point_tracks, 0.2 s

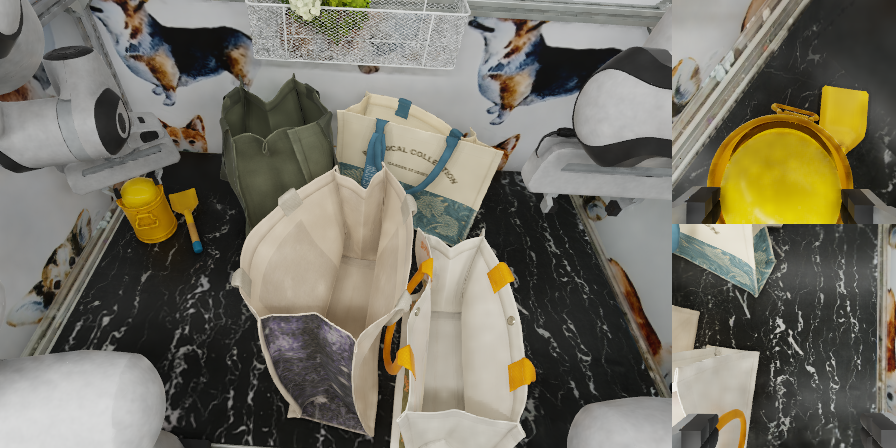R 349 -25 558, -2 65 76, 100 6 -2, 78. L -410 -77 809, -3 64 77, 84 -40 36, 67. Camera 717, 3 -64 -77
0: (633.2, 137.1, 0.467)
1: (547.7, 204.3, 0.559)
2: (617.4, 208.2, 0.557)
10: (112.7, 139.5, 0.717)
11: (157.9, 178.8, 0.825)
12: (114.4, 194.3, 0.793)

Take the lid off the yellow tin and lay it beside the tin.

10: (89.7, 131.1, 0.655)
11: (140.4, 175.4, 0.762)
12: (95.1, 191.0, 0.732)
